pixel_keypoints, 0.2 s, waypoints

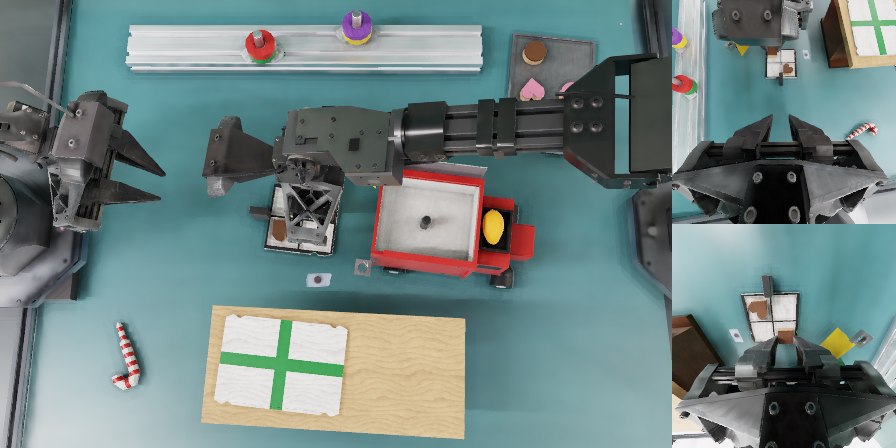R -21 -31 790, 5 23 97, 13 -97 22, 25. L -221 -48 735, 69 25 68, -13 97 -22, 26. Camera 796, -4 -23 -97

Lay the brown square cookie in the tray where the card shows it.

R477424510483483511486449507 L222392500316471499323412501
